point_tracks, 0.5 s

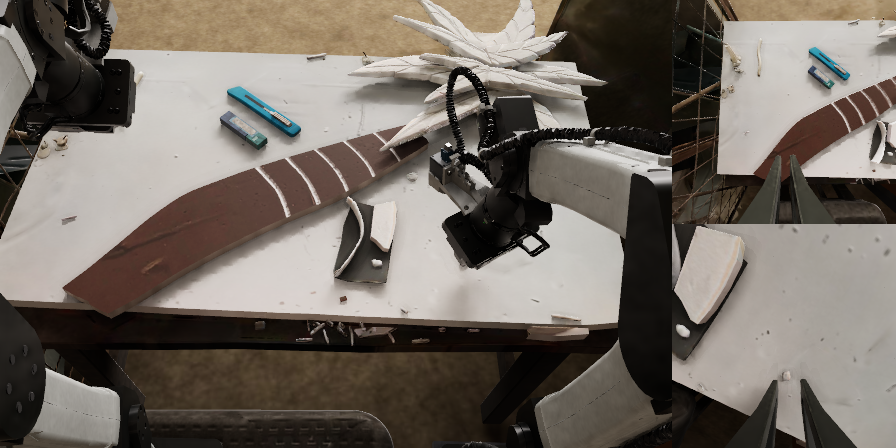R 175 36 772, -12 39 91, 86 -42 29, 23. L -252 -121 653, -1 9 100, 100 3 0, 9. Camera 692, 2 -54 -84
0: (502.9, 213.6, 0.662)
1: (455.7, 258.0, 0.766)
2: (481.5, 244.0, 0.778)
10: (60.3, 79.4, 0.533)
11: (123.2, 116.1, 0.653)
12: (96.9, 115.4, 0.652)

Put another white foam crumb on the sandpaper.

0: (498.1, 221.3, 0.676)
1: (453.9, 266.2, 0.778)
2: (478.7, 252.8, 0.791)
10: (60.3, 79.5, 0.533)
11: (122.9, 116.1, 0.653)
12: (97.3, 115.4, 0.652)
